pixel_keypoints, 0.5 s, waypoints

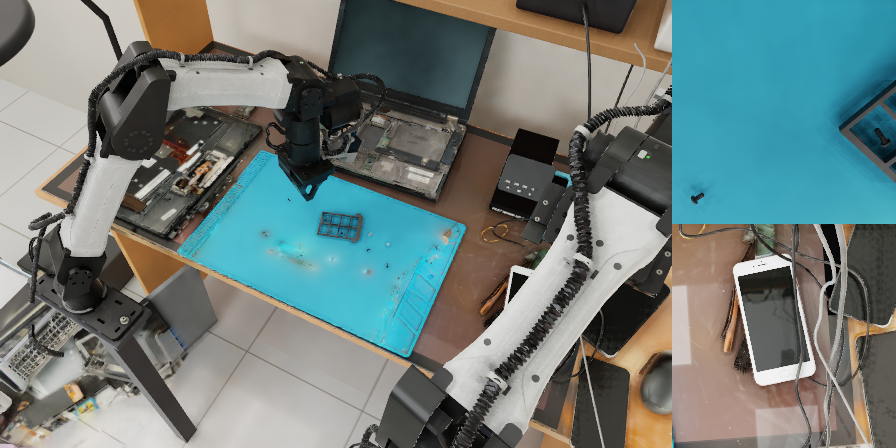R 291 28 617, 23 23 94, 85 42 -31, 94. L -57 -62 993, -1 62 78, 56 65 -51, 21. Camera 809, 0 -61 -79

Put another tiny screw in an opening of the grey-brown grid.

R775501500699504501801570499 L447367520446449517458425521
